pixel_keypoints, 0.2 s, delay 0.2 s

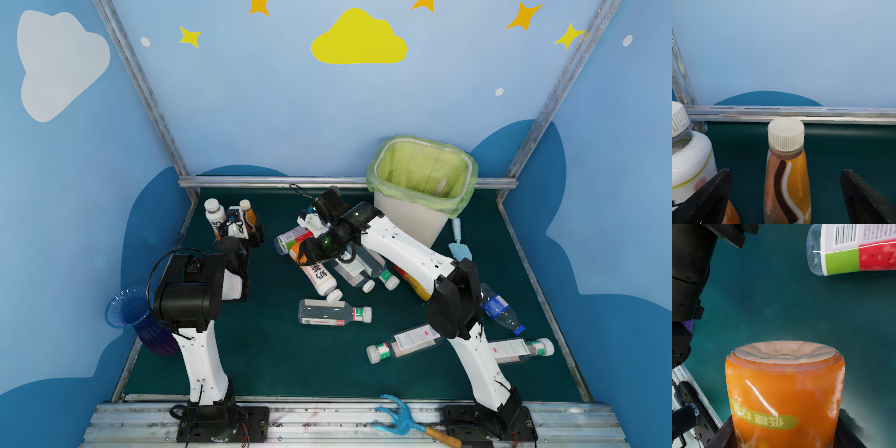R -75 96 840, -59 48 65, 69 -12 71, 46. L -277 -18 946, -7 -77 63, 100 -4 6, 75. Camera 862, 1 -64 -77

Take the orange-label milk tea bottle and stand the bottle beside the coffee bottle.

R502509479459533468476538464 L400562441433515445396504447
